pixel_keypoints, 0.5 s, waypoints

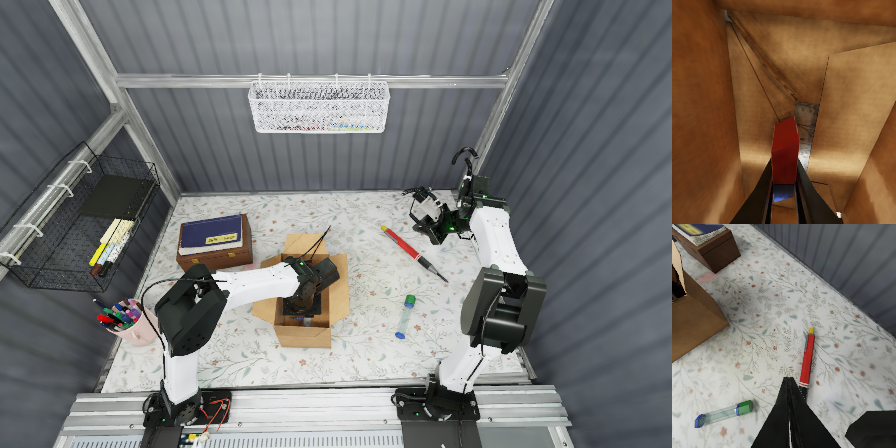R 230 11 863, -57 13 82, 60 -61 51, 0. L -101 259 888, -10 55 83, 99 1 11, 17. Camera 877, 0 -64 -77

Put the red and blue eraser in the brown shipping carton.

R617498500579509500582503500 L465611495468630496462631498
